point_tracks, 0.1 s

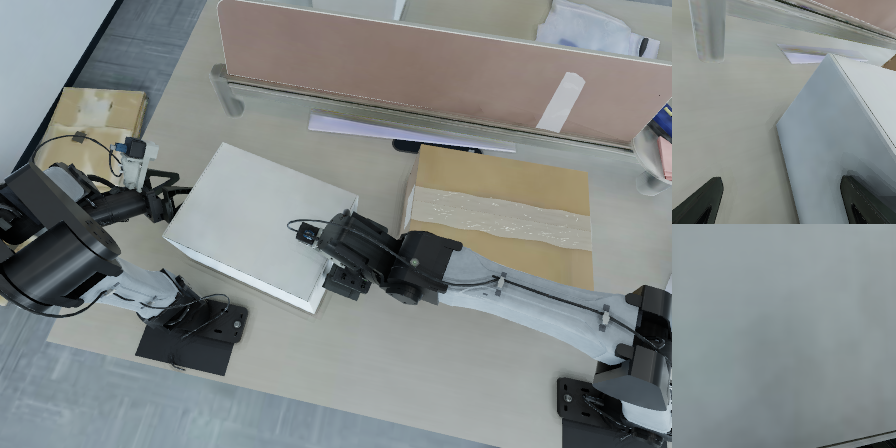R 13 54 680, -34 -4 94, 39 -91 11, 89. L -305 -78 740, 70 -35 62, 71 40 -57, 89. Camera 749, 0 -36 -93
0: (371.0, 261.9, 0.568)
1: (331.4, 280.5, 0.675)
2: (354.5, 226.2, 0.686)
10: (120.9, 204.5, 0.665)
11: (197.9, 195.1, 0.709)
12: (171.8, 176.4, 0.771)

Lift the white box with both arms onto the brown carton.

0: (361.9, 260.9, 0.553)
1: (318.0, 279.2, 0.656)
2: (342.1, 222.8, 0.669)
10: (127.3, 205.6, 0.663)
11: (204.1, 196.1, 0.697)
12: (180.9, 179.0, 0.768)
